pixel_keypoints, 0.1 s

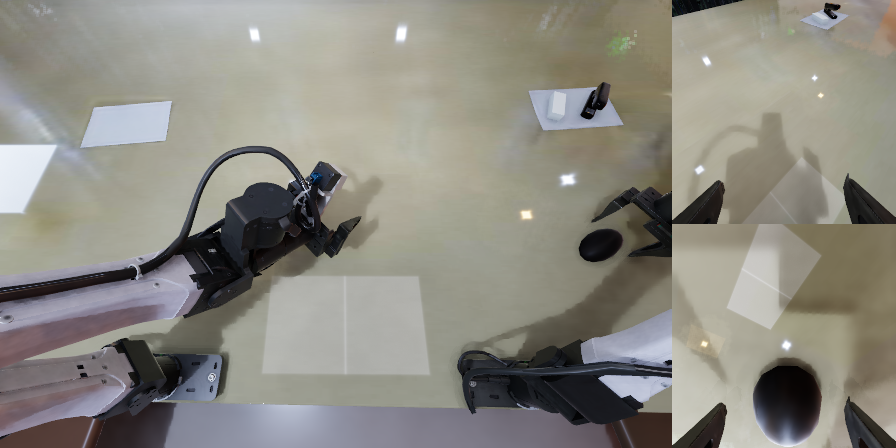R 576 23 561, -16 49 86, 53 78 -35, 83. L 2 -33 493, 66 -39 65, 69 66 -30, 83. Camera 555, -1 -40 -91

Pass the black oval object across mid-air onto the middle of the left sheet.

R844475516750493513798555509 L450514500523503499481445502
